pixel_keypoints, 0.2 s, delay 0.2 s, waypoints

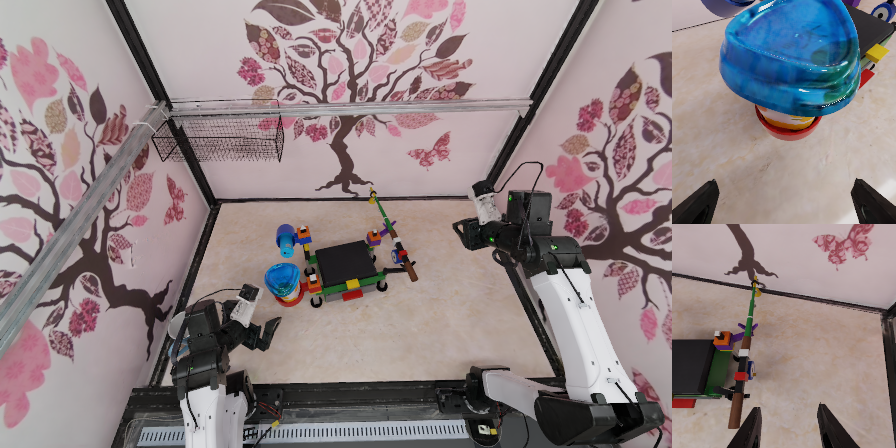R 323 2 715, -22 -19 96, 96 -22 17, 43. L -195 234 748, 39 -17 90, 88 35 -32, 94. Camera 888, -1 -64 -77

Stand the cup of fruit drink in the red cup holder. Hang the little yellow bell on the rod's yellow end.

R664519500616506499640496501 L393669501445649502407620504
